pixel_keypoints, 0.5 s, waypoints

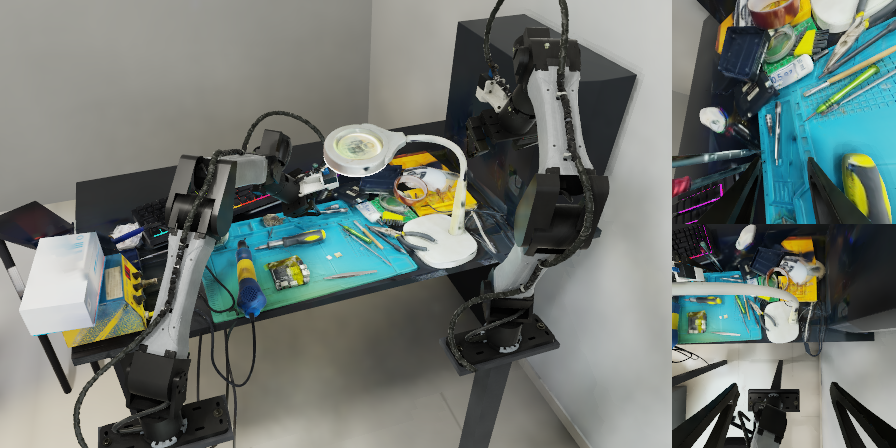R 293 -139 1064, -15 43 89, 95 -19 25, 93. L -51 -48 1361, 57 29 77, 17 87 -46, 47. Camera 854, 0 -79 -61

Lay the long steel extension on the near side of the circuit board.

R685330500629396499684381501 L447452511482496508477456511
